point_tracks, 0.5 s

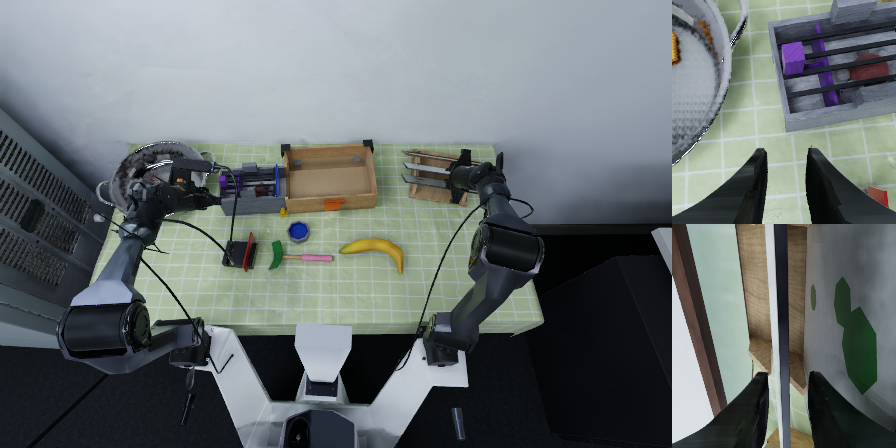R 323 -136 995, -8 -18 98, -16 97 17, 19. L -333 -70 881, 5 -11 99, 99 11 -4, 20. Camera 938, 2 -46 -89
0: (469.3, 178.4, 0.877)
1: (451.8, 169.1, 0.991)
2: (448.8, 183.0, 0.998)
10: (179.3, 197.8, 0.762)
11: (210.7, 196.9, 0.880)
12: (195.0, 195.1, 0.881)

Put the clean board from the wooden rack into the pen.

0: (469.0, 176.1, 0.877)
1: (452.3, 165.5, 0.990)
2: (449.2, 179.6, 0.998)
10: (179.3, 197.8, 0.762)
11: (210.8, 196.9, 0.880)
12: (195.1, 195.1, 0.881)
